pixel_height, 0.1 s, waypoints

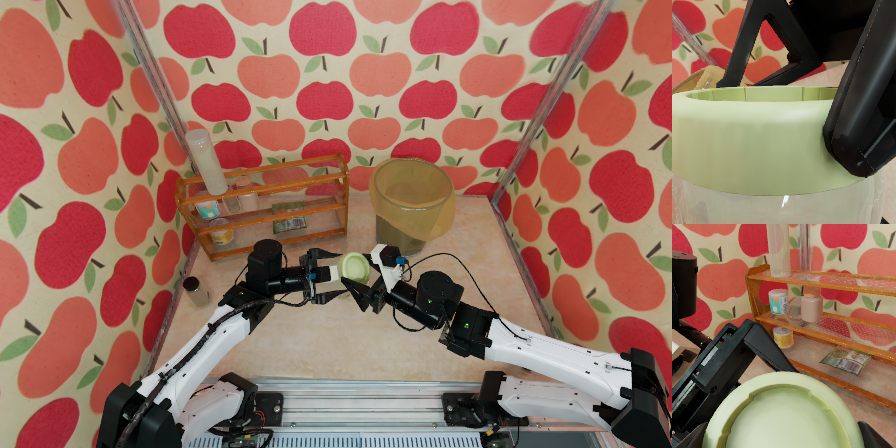R 47 563 351, -79 8 61, 61 6 79, 78. L 9 612 371, 94 21 27, 13 51 -85, 80. Camera 883, 0 76 65, 100 0 0

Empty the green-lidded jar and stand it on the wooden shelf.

R357268321488513508485 L339273269499497502483
